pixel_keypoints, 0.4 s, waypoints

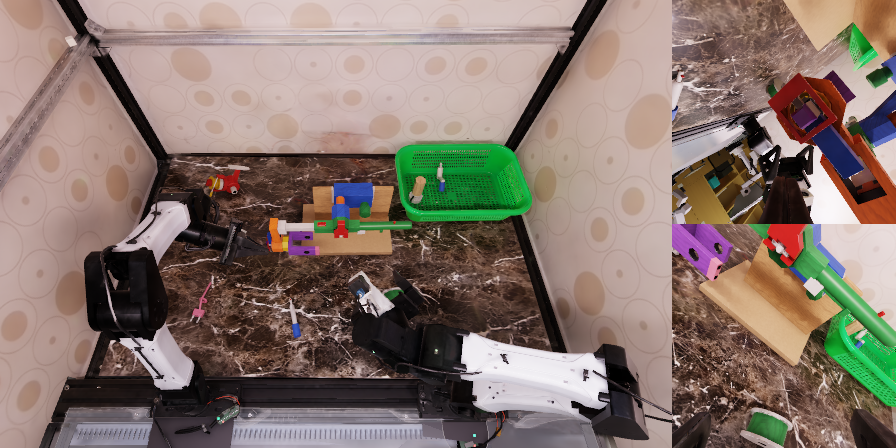R 95 141 766, -14 -49 86, 76 -61 -23, 89. L -176 62 846, 90 28 33, 33 -94 -10, 0. Camera 912, 0 -53 -85

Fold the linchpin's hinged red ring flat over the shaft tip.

R570663510531627508578593529 L378512509431525505428539510
